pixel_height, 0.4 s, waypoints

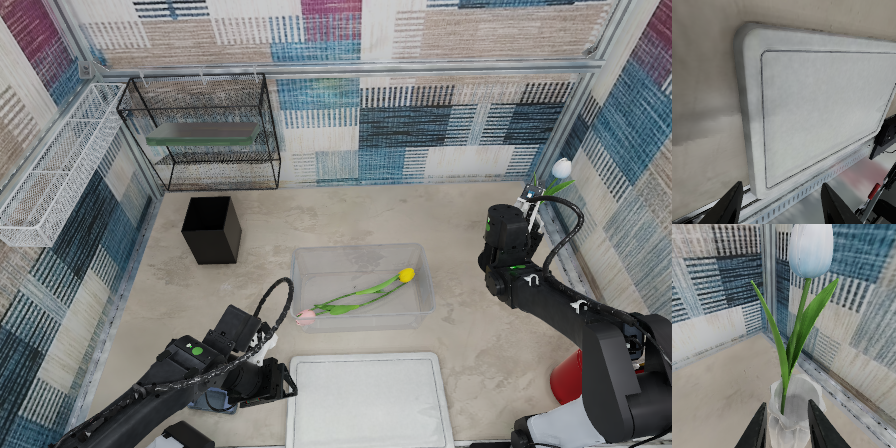R 387 658 549, 60 23 77, 79 -4 -61, 28. L -123 794 231, 53 85 0, 85 -53 2, 53. Camera 872, -2 77 63, 100 2 0

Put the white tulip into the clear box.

R535204252516502490501 L282394077500500500501
